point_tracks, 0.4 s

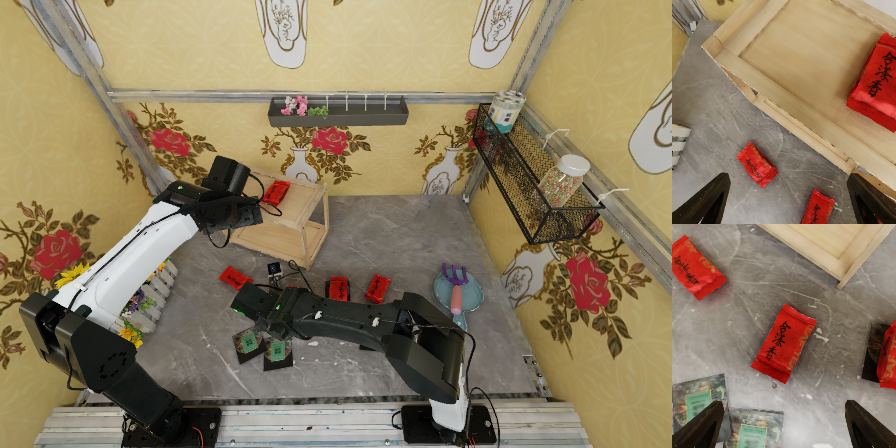R -135 213 730, -15 13 98, 96 -21 18, 91. L -255 -18 720, -15 5 99, 97 -20 16, 90. Camera 799, -1 -64 -77
0: (282.3, 314.9, 0.613)
1: (262.3, 311.9, 0.720)
2: (304.8, 300.8, 0.740)
10: (224.9, 212.8, 0.601)
11: (257.9, 212.8, 0.728)
12: (214.0, 221.4, 0.711)

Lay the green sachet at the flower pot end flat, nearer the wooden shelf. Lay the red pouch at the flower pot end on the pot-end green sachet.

0: (243.5, 342.9, 0.601)
1: (224.5, 334.7, 0.703)
2: (267.8, 316.8, 0.731)
10: (235.0, 248.6, 0.678)
11: (249.8, 241.3, 0.810)
12: (214.1, 263.8, 0.765)
